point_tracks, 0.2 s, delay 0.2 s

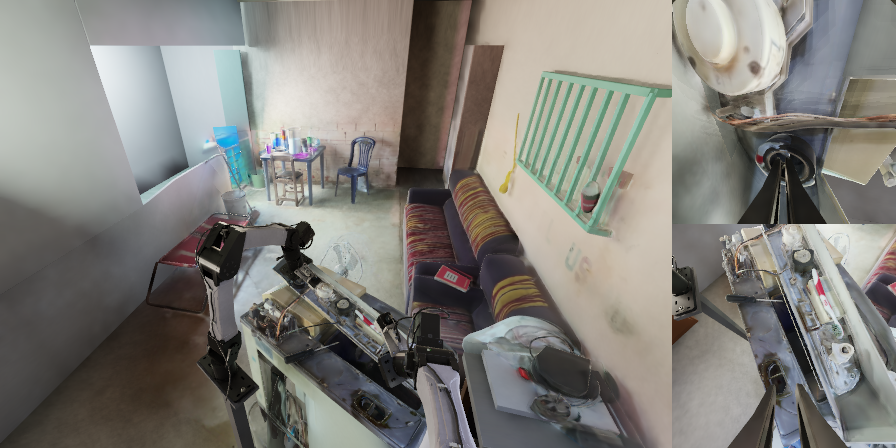R 123 341 774, -33 35 88, 89 -20 41, 22. L -133 203 1160, 10 70 71, -67 57 -47, 7. Camera 855, 0 -87 -49
0: (412.0, 364.5, 0.669)
1: (378.6, 365.7, 0.766)
2: (392.6, 359.2, 0.783)
10: (293.7, 258.8, 1.075)
11: (297.3, 281.3, 1.154)
12: (302.5, 276.6, 1.167)

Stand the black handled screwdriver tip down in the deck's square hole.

0: (412.0, 364.5, 0.669)
1: (378.6, 365.8, 0.765)
2: (392.6, 359.2, 0.783)
10: (293.8, 259.1, 1.076)
11: (295.9, 283.0, 1.151)
12: (304.1, 275.6, 1.171)
